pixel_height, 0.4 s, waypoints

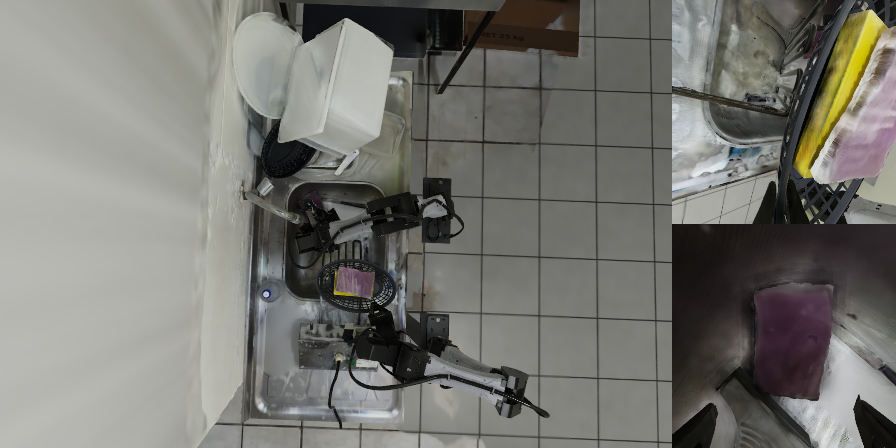R -66 1401 121, -23 88 42, 87 -1 49, 90. L 114 1194 -155, -22 77 60, -22 -64 74, 5. Camera 1480, 0 100 8, 100 0 0

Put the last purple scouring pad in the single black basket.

R317217079503502502501 L375306286500501501495
